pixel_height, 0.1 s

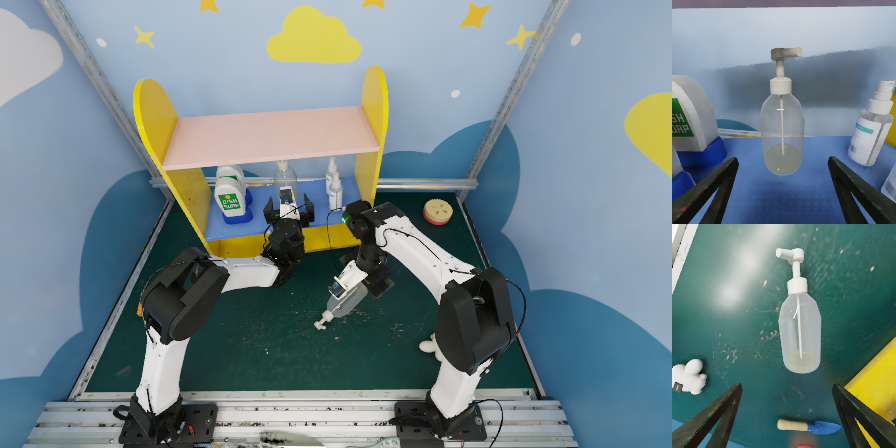R 81 667 346, -7 100 -5, -65 -1 76, 92. L -130 587 571, -18 -8 98, 98 0 18, 92. Camera 800, 1 78 63, 100 -2 0

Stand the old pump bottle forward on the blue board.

R355282133499495499499 L288194213500501500501
